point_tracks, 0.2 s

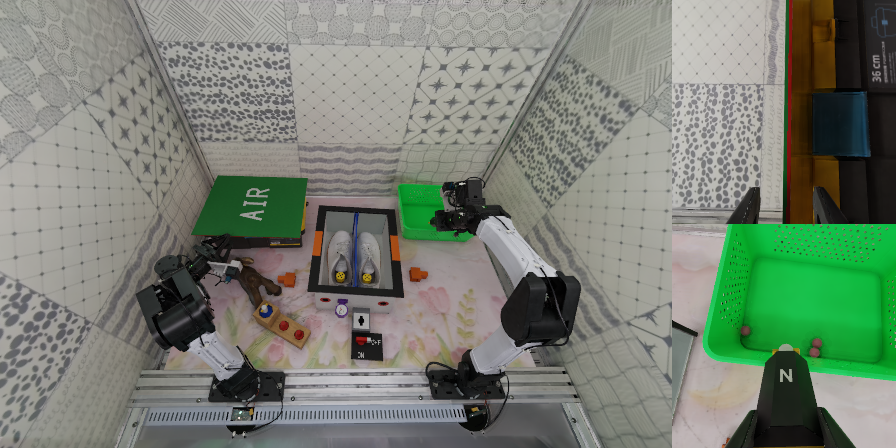R 354 -10 903, -2 4 100, 100 -8 2, 36. L -343 54 855, 52 -66 54, -2 63 78, 35. Camera 886, 2 -63 -77
0: (459.2, 219.1, 0.784)
1: (433.8, 221.7, 0.903)
2: (450.4, 220.4, 0.904)
10: (196.9, 269.4, 0.790)
11: (229.9, 245.9, 0.877)
12: (224.8, 235.8, 0.834)

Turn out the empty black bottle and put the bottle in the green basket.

0: (459.1, 211.7, 0.809)
1: (440.2, 211.4, 0.928)
2: (446.1, 211.2, 0.928)
10: (196.9, 269.4, 0.790)
11: (229.9, 245.8, 0.877)
12: (224.7, 235.7, 0.834)
